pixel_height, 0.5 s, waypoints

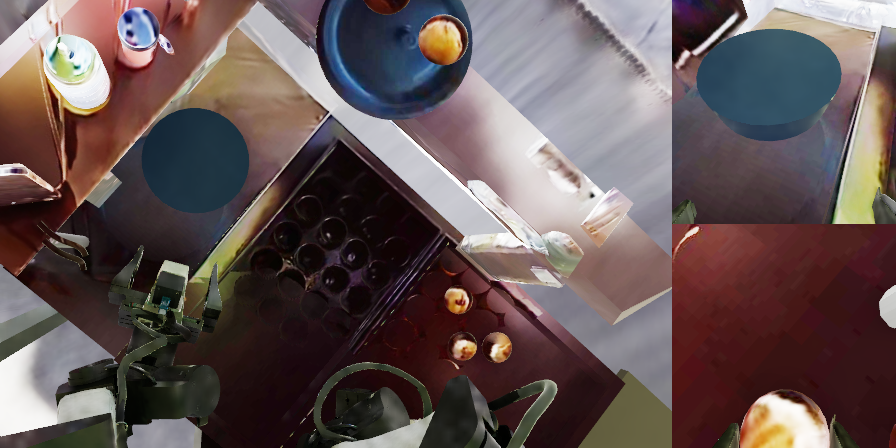R 244 953 -262, 56 83 -1, -3 0 -100, 45. L -42 902 -40, 24 45 86, 96 1 -27, 92. Camera 962, 19 98 2, 98 -19 0

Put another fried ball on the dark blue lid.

R382417030500500500481 L177265060500500500501
